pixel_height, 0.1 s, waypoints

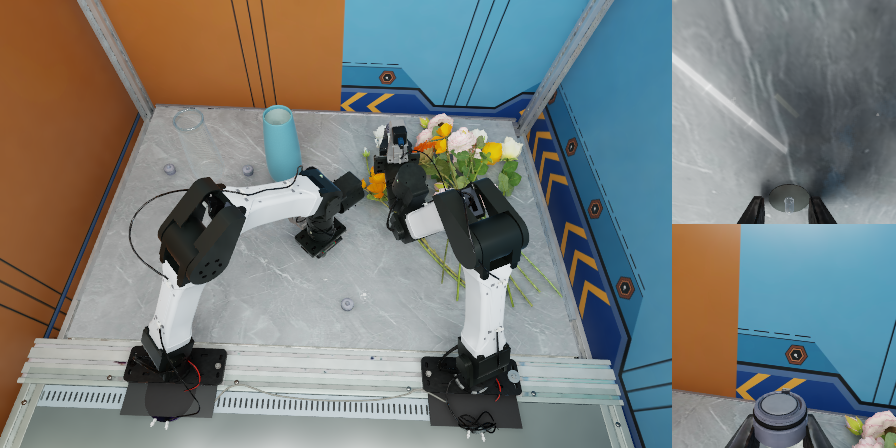R 147 659 642, -7 -16 99, 99 -11 5, 25. L -17 820 411, 0 100 0, 72 0 69, 26. Camera 837, 2 86 51, 100 -2 0

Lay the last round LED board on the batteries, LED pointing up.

R392133178500500500475 L321251016500500500500
